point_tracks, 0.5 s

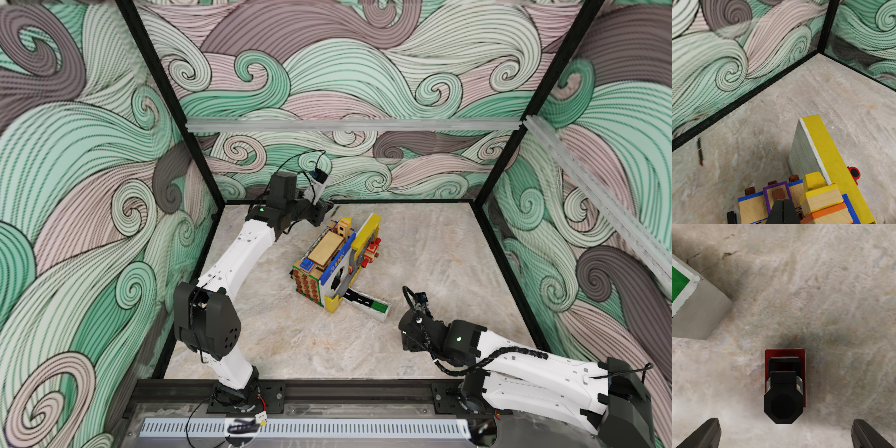R 235 314 789, -4 20 98, 100 -7 6, 75. L -18 -56 804, 70 -15 70, 66 51 -55, 0. Camera 876, -1 -65 -76
0: (432.3, 340.4, 0.671)
1: (400.3, 332.6, 0.786)
2: (431.8, 329.5, 0.792)
10: (298.1, 209.9, 0.721)
11: (332.3, 207.0, 0.799)
12: (328.0, 203.9, 0.810)

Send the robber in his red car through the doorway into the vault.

0: (427.5, 337.0, 0.698)
1: (397.2, 329.5, 0.813)
2: (427.9, 326.2, 0.819)
10: (298.1, 209.9, 0.721)
11: (332.3, 206.9, 0.799)
12: (328.0, 203.8, 0.810)
